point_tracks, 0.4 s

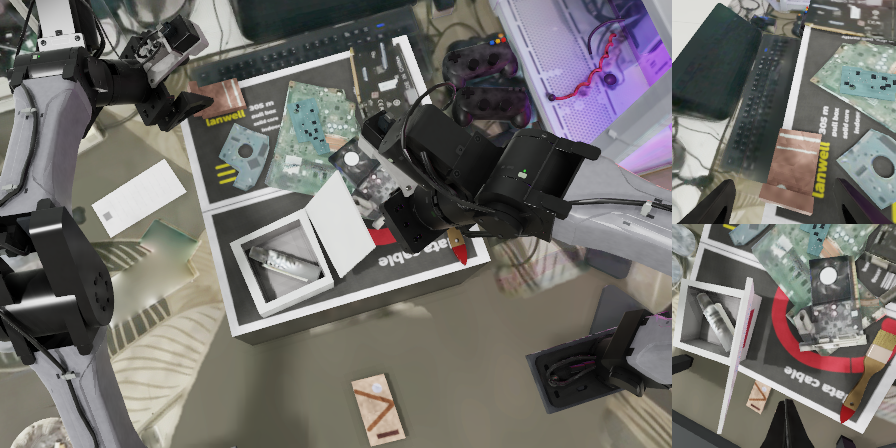R 75 -12 709, -35 10 93, 76 -55 34, 0. L -206 -206 837, 61 -21 76, 49 86 -15, 73. Camera 1038, 0 -26 -97
0: (449.4, 199.8, 0.597)
1: (391.3, 218.3, 0.706)
2: (403.2, 209.4, 0.713)
10: (118.0, 82.9, 0.745)
11: (207.6, 107.3, 0.829)
12: (178.6, 54.4, 0.844)

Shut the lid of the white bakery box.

0: (451.2, 194.3, 0.580)
1: (383.9, 208.8, 0.685)
2: (395.9, 199.7, 0.692)
10: (124.0, 87.3, 0.764)
11: (213.9, 112.4, 0.840)
12: (188.4, 58.8, 0.857)
